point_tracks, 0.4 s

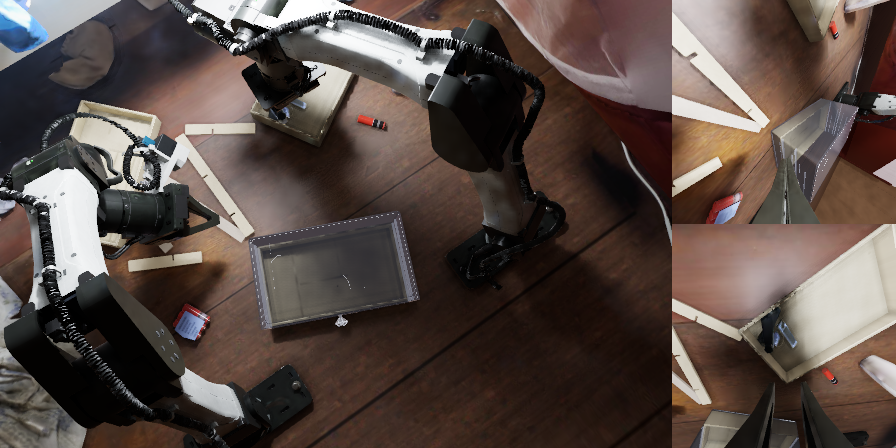R -70 -204 804, 3 7 100, 84 -54 1, 26. L -185 -7 772, 70 7 71, 71 -21 -68, 0. Camera 856, 0 -19 -98
0: (280.2, 62.8, 0.684)
1: (278.2, 100.0, 0.804)
2: (303.5, 84.1, 0.804)
10: (131.8, 212.8, 0.686)
11: (214.8, 218.0, 0.765)
12: (207.4, 220.9, 0.778)

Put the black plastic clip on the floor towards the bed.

0: (266.0, 59.0, 0.698)
1: (258.4, 96.4, 0.815)
2: (283.8, 81.1, 0.820)
10: (131.8, 212.7, 0.686)
11: (214.7, 218.0, 0.765)
12: (207.4, 220.9, 0.778)
